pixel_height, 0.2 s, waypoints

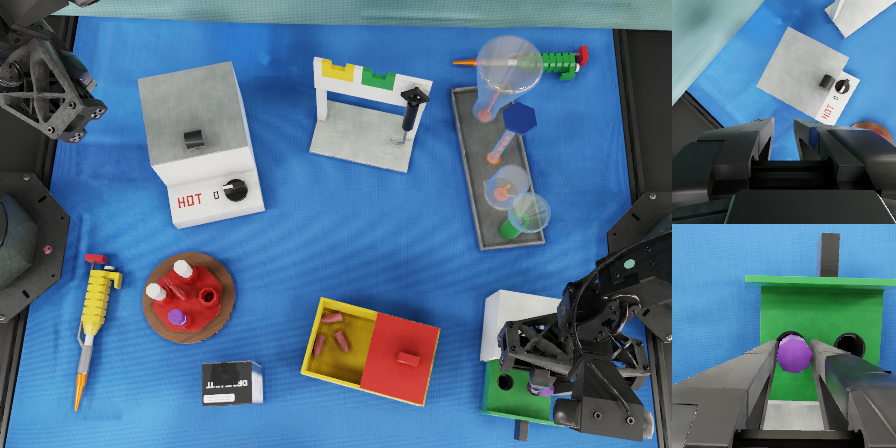R 256 744 9, -7 89 -46, -99 0 14, 17. L -252 547 311, 25 91 33, 66 9 -74, 16. Camera 819, 1 96 27, 100 -1 0

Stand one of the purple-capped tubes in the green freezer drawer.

R547386070501500499483 L082076272500500500499
